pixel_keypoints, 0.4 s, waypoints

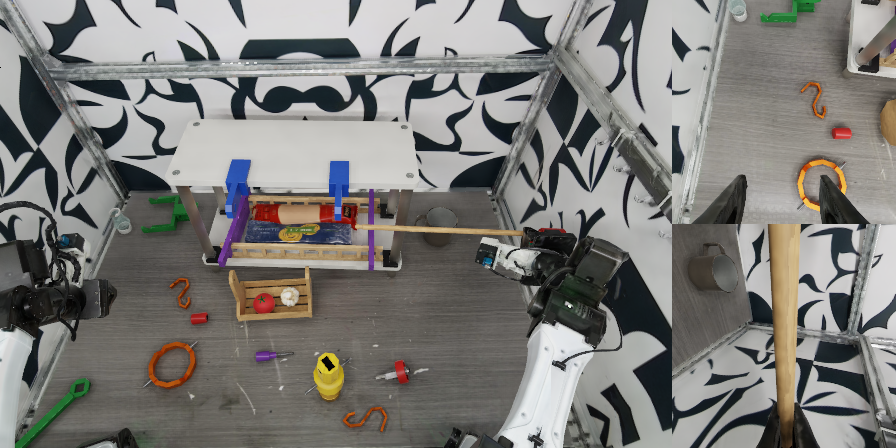R 353 19 733, 4 -51 86, 3 -86 -51, 9. L -452 134 754, -6 7 100, 99 -8 6, 52. Camera 889, -1 -63 -77

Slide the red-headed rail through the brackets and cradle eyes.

R716556484689496474692483478 L222618500284603500241609500
